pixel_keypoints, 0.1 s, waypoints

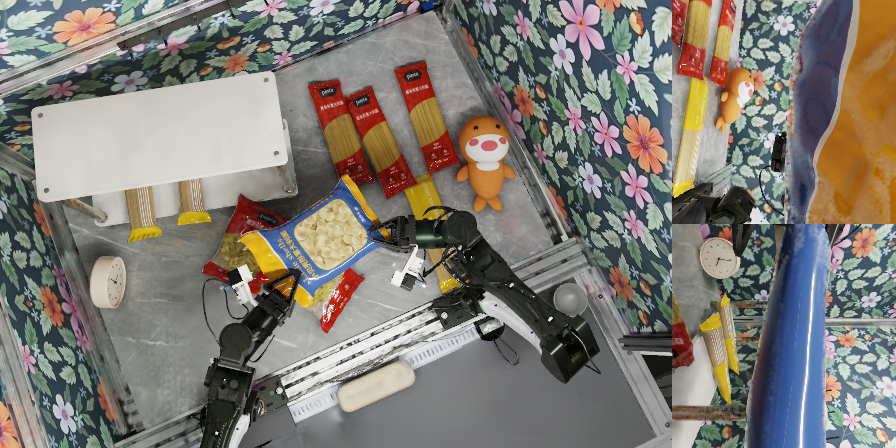R 69 24 1253, -100 3 -1, 0 -18 -98, 21. L -83 115 1243, 61 -74 28, 6 -31 -95, 82. Camera 1524, 0 -19 -98

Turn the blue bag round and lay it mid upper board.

R591515495533518486534515499 L425641489462562479462576487
